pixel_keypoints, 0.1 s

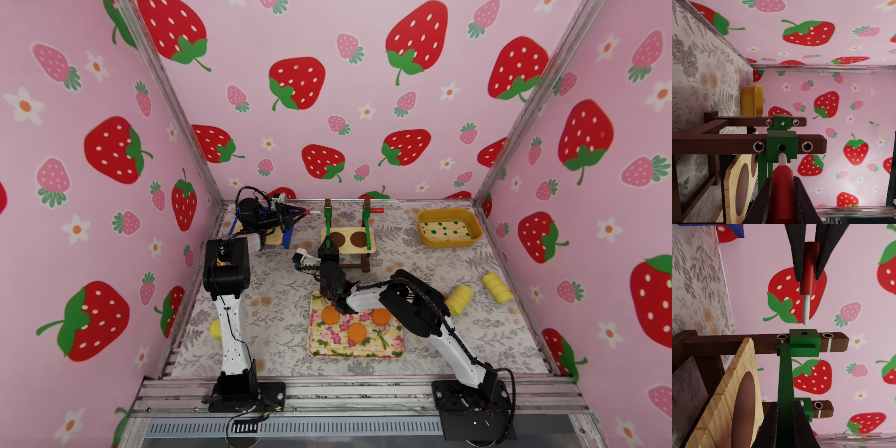R -26 55 929, -3 -79 62, 2 -62 -79, 12. L -120 -42 973, 95 -24 19, -1 -64 -77, 16. Camera 893, 0 -64 -77

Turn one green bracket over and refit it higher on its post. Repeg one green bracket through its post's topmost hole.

R492567487492521479492516489 L432495500465479508466485495
